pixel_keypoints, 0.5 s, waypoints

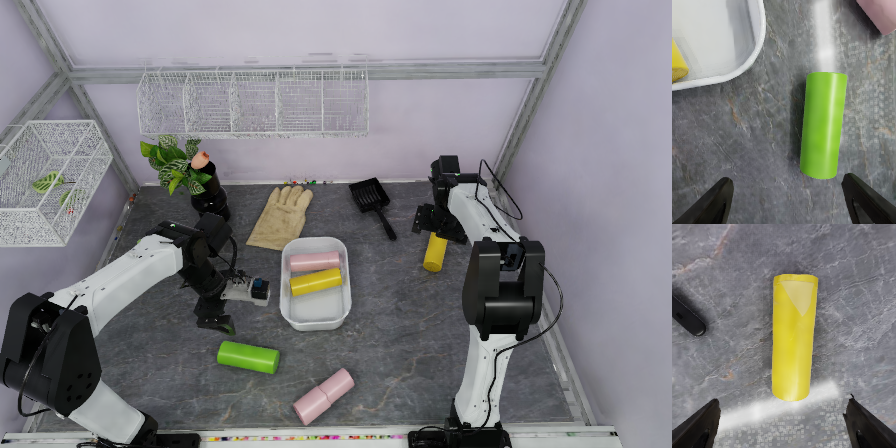R 254 26 954, 10 39 92, 95 24 -21, 80. L -213 193 820, 33 69 65, -11 71 -70, 79. Camera 871, -1 -63 -77

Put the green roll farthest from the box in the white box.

R609486500580507501623524499 L357600484381687469400623481
